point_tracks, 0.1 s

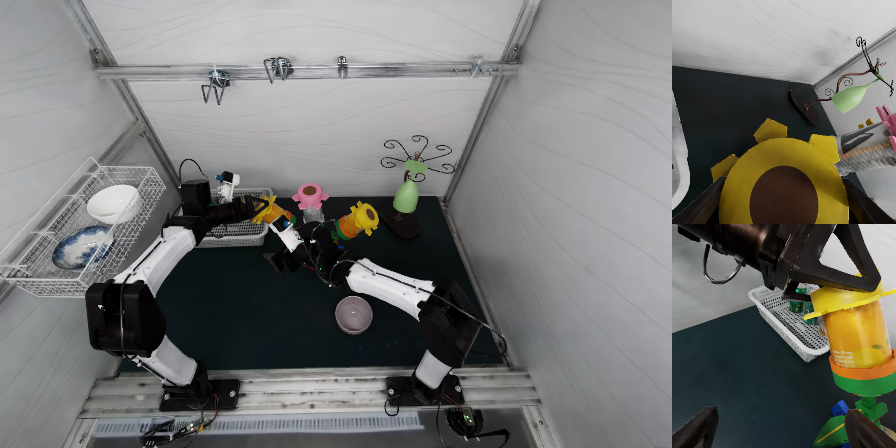R -162 61 777, -77 -16 61, 56 -63 54, 88. L -239 -55 845, 70 -23 68, 67 -13 -73, 74. Camera 882, 0 -65 -76
0: (309.3, 255.3, 0.704)
1: (265.9, 258.8, 0.748)
2: (291.3, 233.3, 0.806)
10: (220.6, 214.2, 0.763)
11: (266.2, 203.4, 0.810)
12: (251.9, 208.8, 0.879)

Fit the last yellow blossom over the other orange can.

0: (309.3, 255.3, 0.704)
1: (265.8, 258.9, 0.748)
2: (291.4, 233.2, 0.807)
10: (222.5, 215.5, 0.767)
11: (264.5, 205.8, 0.829)
12: (256.4, 208.9, 0.868)
